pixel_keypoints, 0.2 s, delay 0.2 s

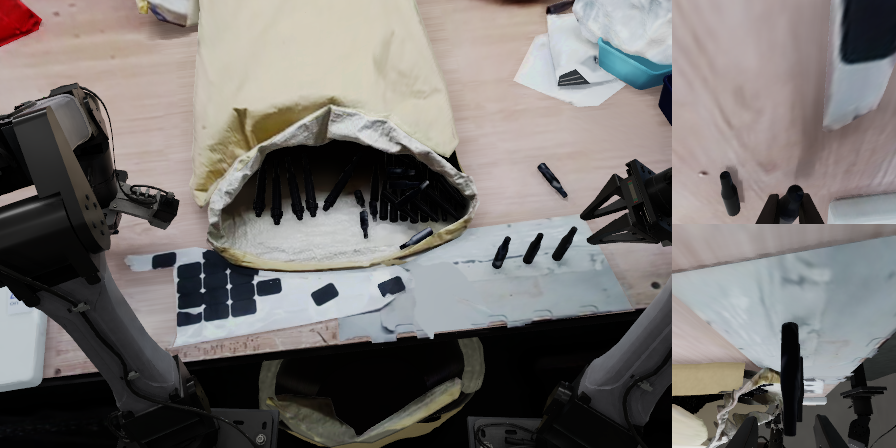R 363 4 722, -58 42 70, -3 85 -53, 36. L -368 7 818, -22 57 79, 1 82 -58, 14. Camera 717, -6 -54 -84

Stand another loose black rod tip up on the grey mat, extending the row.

R851418482762443500781501522 L262450346304528383303511372
